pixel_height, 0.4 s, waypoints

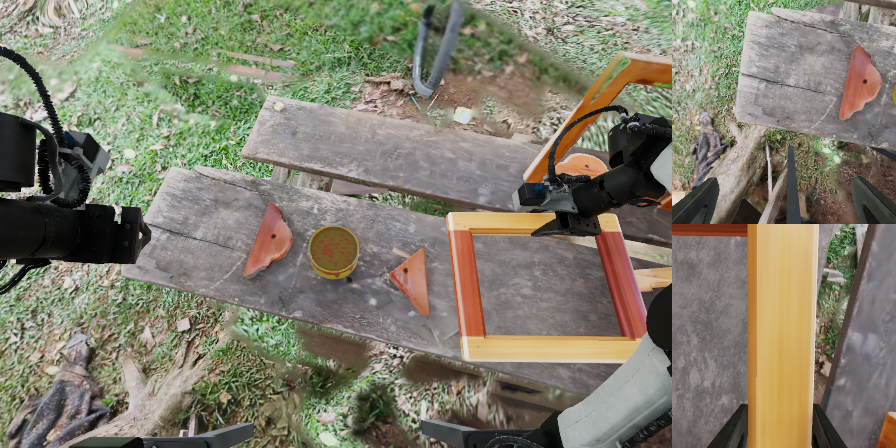R 372 602 295, -39 92 5, 2 -4 100, 41. L -307 445 201, -1 92 39, 100 3 -6, 93. Camera 699, 0 90 44, 100 0 0

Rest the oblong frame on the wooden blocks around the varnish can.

R539227108493500502475 L109233255500500500501
